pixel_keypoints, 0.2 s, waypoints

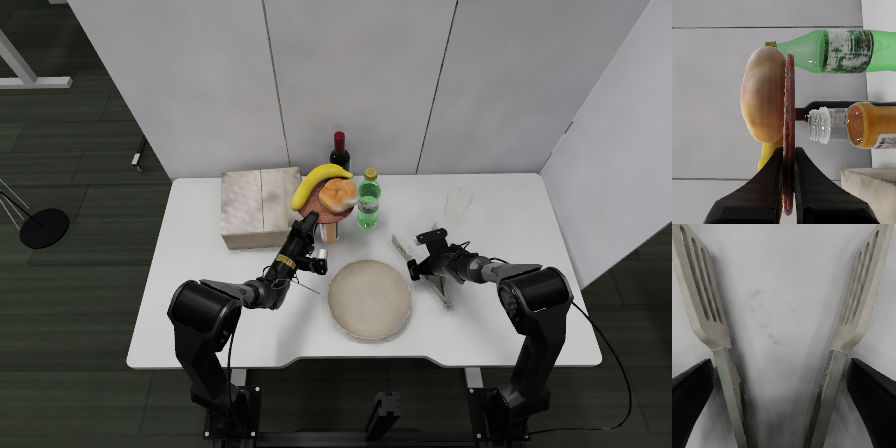R 256 107 1141, -13 5 99, 95 -27 14, 99. L -54 -14 998, 43 -77 48, 0 53 85, 7. Camera 1054, -2 -52 -85

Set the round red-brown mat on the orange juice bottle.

R608560498570566497612547498 L455551500478495497478488503
